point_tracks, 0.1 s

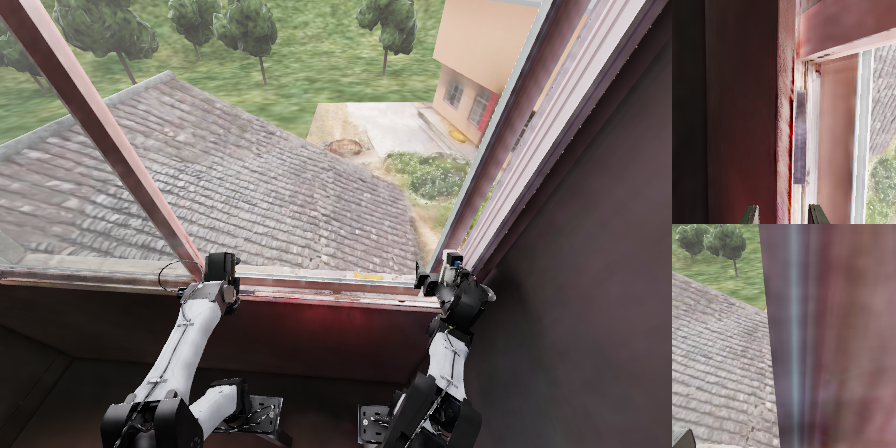R 288 119 742, -2 -61 79, 100 1 3, 92. L -327 216 760, -32 27 91, 4 -95 30, 26. Camera 841, 0 -70 -71
0: (449.6, 299.4, 0.647)
1: (415.3, 264.7, 0.740)
2: (453.1, 264.8, 0.743)
10: (223.8, 295.4, 0.651)
11: (228.4, 288.0, 0.767)
12: (225.8, 304.0, 0.754)

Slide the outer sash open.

0: (435.9, 297.7, 0.644)
1: (400.4, 264.2, 0.733)
2: (437.7, 261.4, 0.742)
10: (223.8, 295.5, 0.652)
11: (228.4, 288.1, 0.768)
12: (225.8, 304.1, 0.754)
